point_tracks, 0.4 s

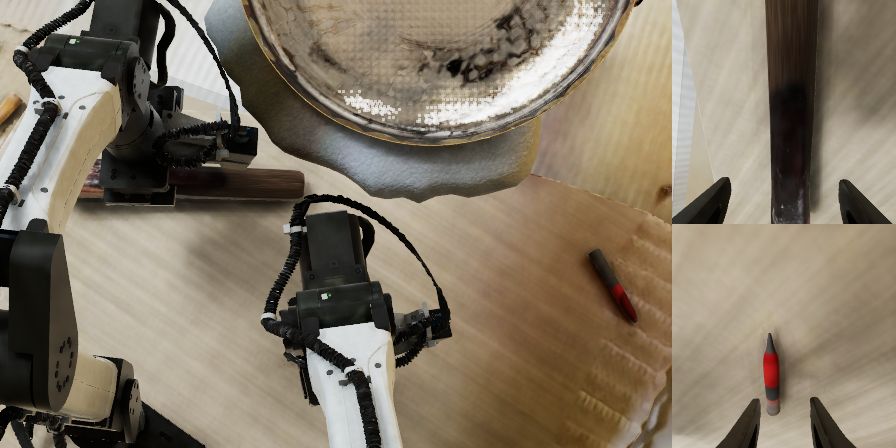R -12 133 1022, -10 24 97, 22 95 -21, 36. L -181 -61 1045, 9 25 96, -4 97 -25, 73. Camera 1058, 0 -25 -97
0: (336.2, 340.4, 0.906)
1: (318.4, 328.1, 1.028)
2: (330.6, 382.8, 1.016)
10: (126.9, 124.8, 0.929)
11: (156.9, 208.0, 1.033)
12: (164.4, 122.2, 1.056)

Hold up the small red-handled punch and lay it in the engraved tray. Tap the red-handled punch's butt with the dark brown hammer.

0: (335.0, 330.1, 0.911)
1: (322.8, 315.5, 1.033)
2: (334.5, 369.4, 1.023)
10: (126.7, 124.7, 0.929)
11: (156.8, 207.7, 1.033)
12: (164.2, 122.4, 1.056)
